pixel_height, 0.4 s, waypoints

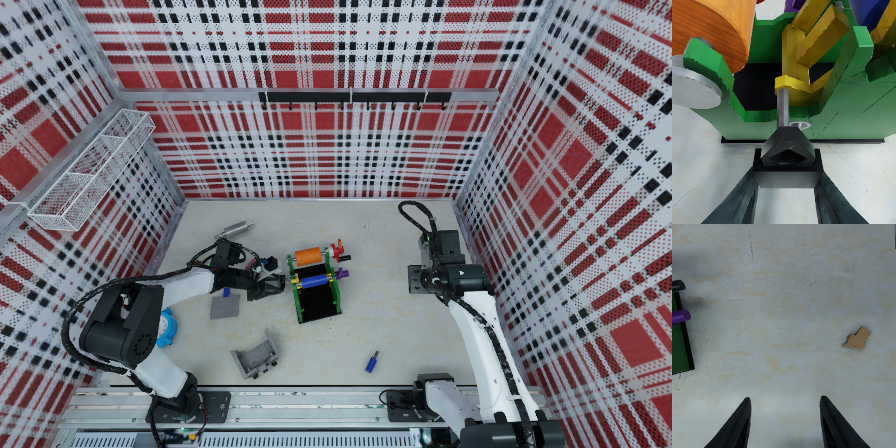R 225 677 381, -1 87 50, 100 0 1, 50. L -181 813 440, 77 60 19, 23 0 -97, 40. Camera 879, 0 76 65, 100 0 0

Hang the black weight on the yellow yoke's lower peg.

R422280202500500500501 L280284062500499500460
